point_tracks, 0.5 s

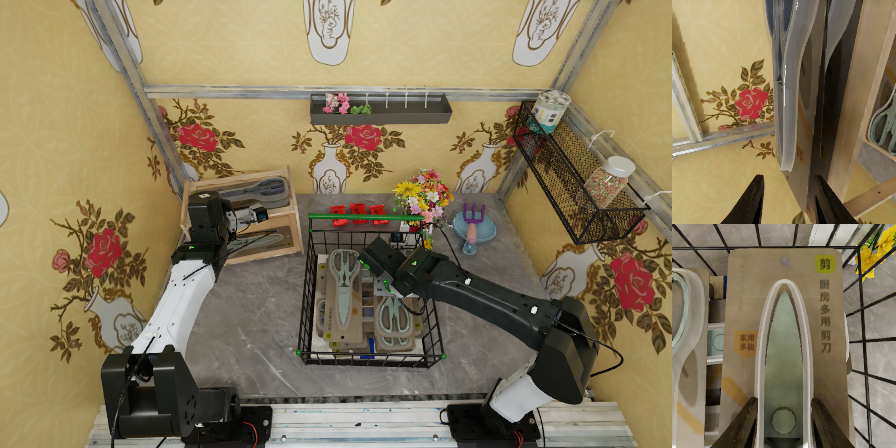R 143 146 824, 6 17 98, 100 3 -7, 38. L -290 -39 825, -20 -43 88, 9 89 45, 35. Camera 884, 0 -64 -77
0: (398.3, 282.1, 0.706)
1: (380.8, 281.2, 0.826)
2: (403.7, 282.2, 0.822)
10: (215.9, 229.7, 0.720)
11: (224.5, 218.5, 0.838)
12: (219.1, 198.6, 0.813)

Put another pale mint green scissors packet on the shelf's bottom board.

0: (393.9, 271.0, 0.675)
1: (376.5, 273.4, 0.791)
2: (384.3, 271.7, 0.794)
10: (226.8, 255.5, 0.698)
11: (245.1, 241.1, 0.823)
12: (240.5, 210.8, 0.778)
